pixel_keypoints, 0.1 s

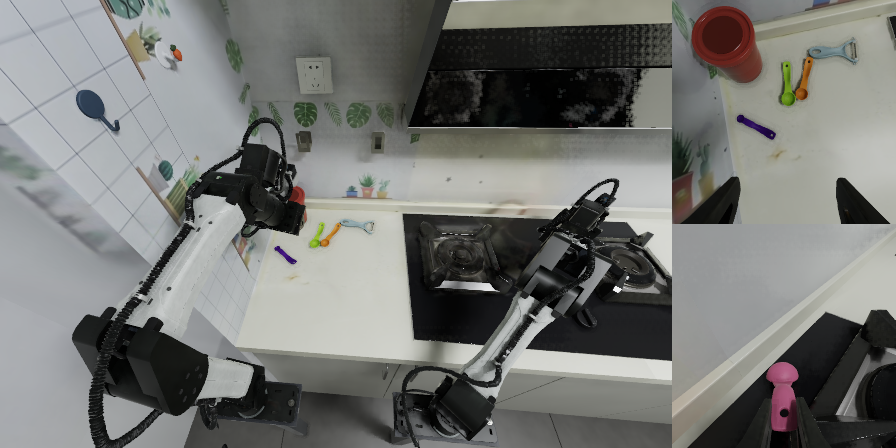R 747 -9 817, 78 -23 58, 57 64 -51, 18. L -116 -8 649, 19 17 97, 95 20 -23, 67. Camera 718, -4 -66 -75

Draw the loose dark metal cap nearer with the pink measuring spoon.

R718499477731483465737489477 L431478500470501499436490501
